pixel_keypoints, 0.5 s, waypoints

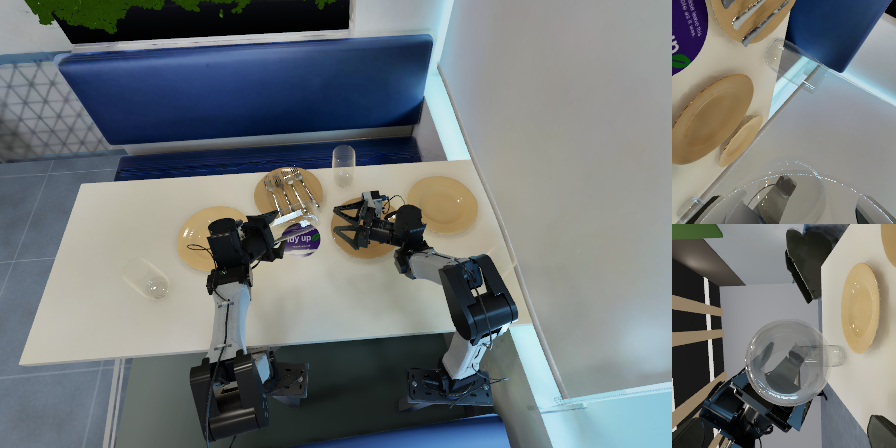R 5 -8 922, -96 -23 16, 1 53 85, 92. L -146 4 923, 48 -48 73, -24 -88 -42, 72. Camera 1003, 0 -51 -86

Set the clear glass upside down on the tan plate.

R517500513470465508473503514 L413539497440488506446513488
